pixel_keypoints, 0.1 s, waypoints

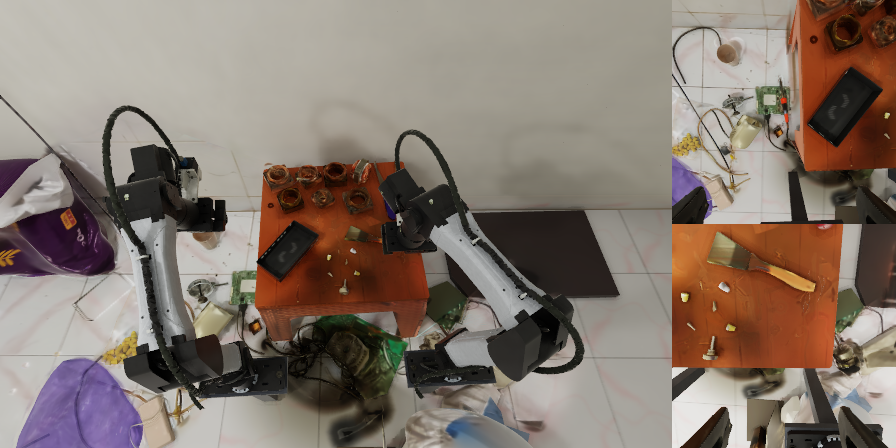R 154 50 835, 0 31 95, 100 -6 2, 69. L -286 -8 777, 2 11 99, 100 -4 -2, 93. Camera 949, -2 -51 -86

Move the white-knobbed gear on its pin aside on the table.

R556523538533548531567549528
